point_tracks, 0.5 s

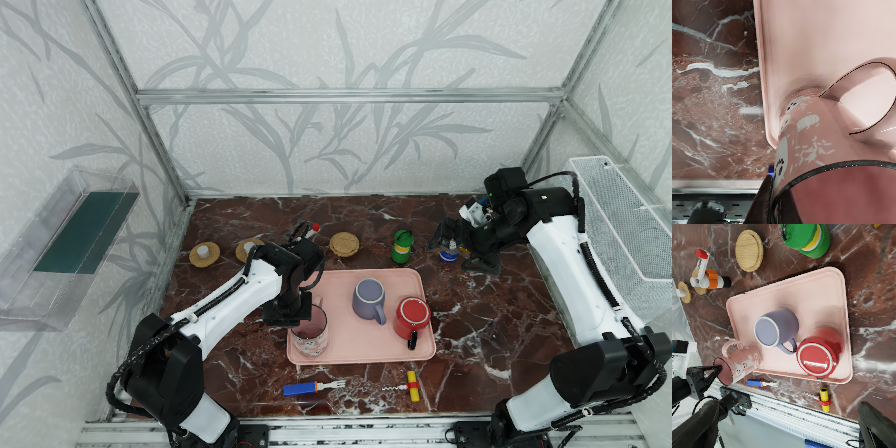R 245 72 753, -47 42 78, 85 45 28, 95. L -105 232 808, -1 66 75, 100 -1 3, 5. Camera 889, 0 -64 -77
0: (494.0, 235.4, 0.660)
1: (427.9, 245.6, 0.737)
2: (468.2, 267.8, 0.769)
10: (286.1, 297.6, 0.717)
11: (296.3, 323.0, 0.808)
12: (285.6, 323.1, 0.807)

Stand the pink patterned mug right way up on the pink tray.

0: (494.0, 235.4, 0.660)
1: (427.8, 245.6, 0.737)
2: (468.3, 267.9, 0.769)
10: (287.5, 299.5, 0.724)
11: (296.7, 323.5, 0.816)
12: (288.2, 323.7, 0.815)
